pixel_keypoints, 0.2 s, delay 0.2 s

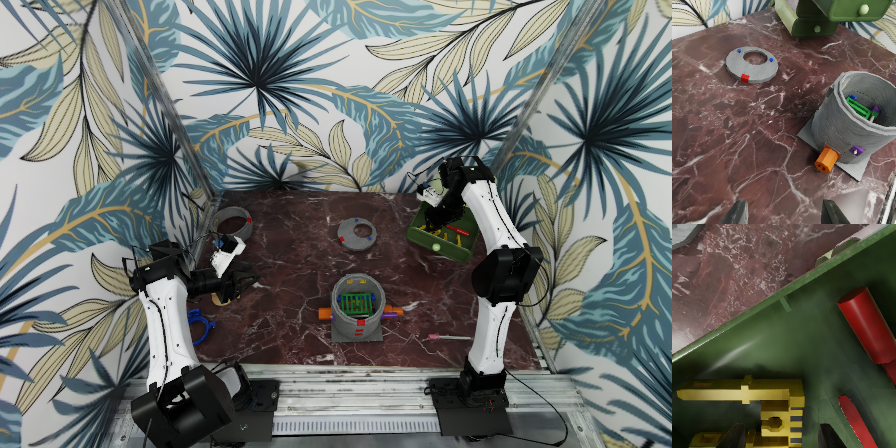R 316 4 895, -7 49 87, 87 -40 30, 39. L -213 124 705, 73 -5 68, 61 49 -62, 40. Camera 890, 2 -61 -79

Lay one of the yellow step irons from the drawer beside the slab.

R612474510589510507605499510 L366587500422585497410562503
